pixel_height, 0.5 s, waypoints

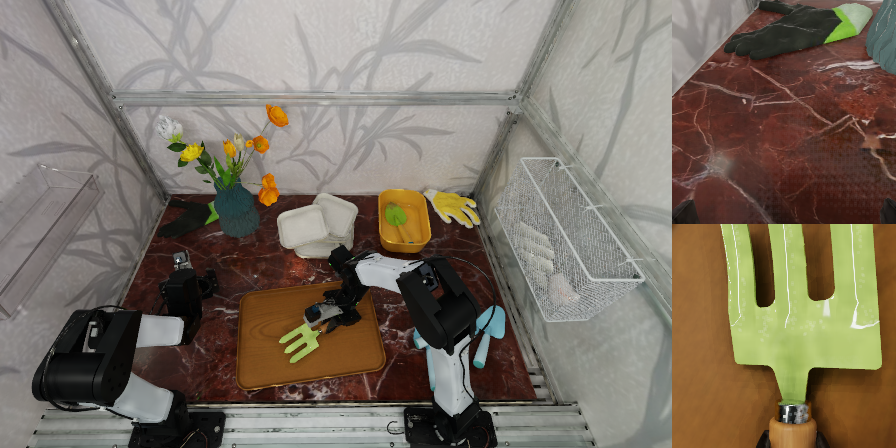R -20 847 358, -48 82 -31, -53 1 84, 21. L -408 797 483, -37 44 82, 93 8 37, 92. Camera 864, 0 76 65, 100 0 0

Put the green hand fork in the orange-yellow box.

R331315066502501500479 L202276077493516508500
